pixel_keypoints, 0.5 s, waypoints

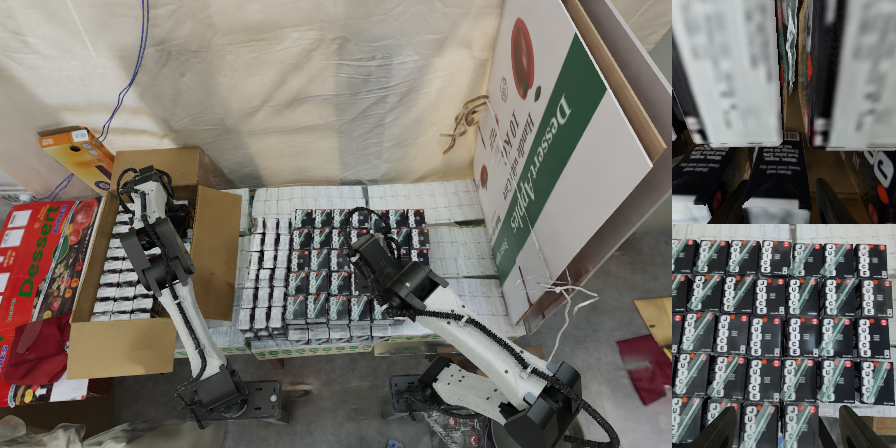R 92 97 835, -2 -9 100, 100 -4 2, 67. L -445 33 1108, 0 50 87, -6 -86 50, 43. Camera 967, 0 -49 -87

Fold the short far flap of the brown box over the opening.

R550585500520567500562564500 L319447383336465396333488408
